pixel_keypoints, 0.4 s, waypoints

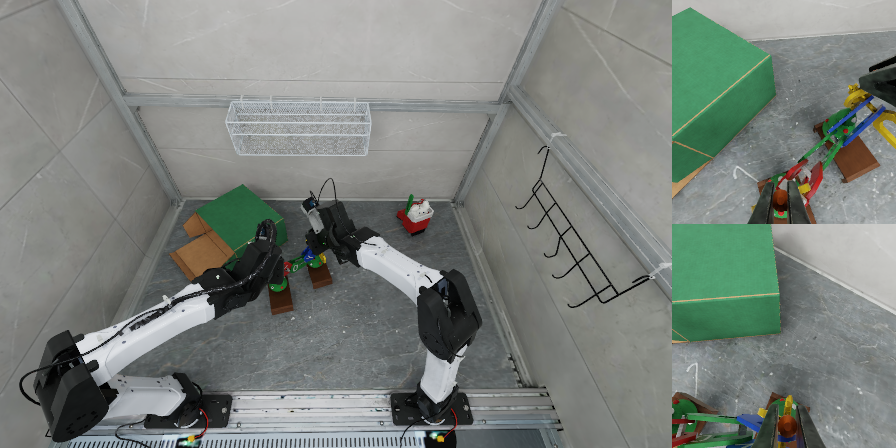R -69 30 874, -49 -6 87, 78 -46 41, 11. L -174 93 796, 6 -22 97, 99 9 -5, 11. Camera 876, 2 -65 -76

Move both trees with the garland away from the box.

R505541417481525428487520422 L419591451441559454433557455
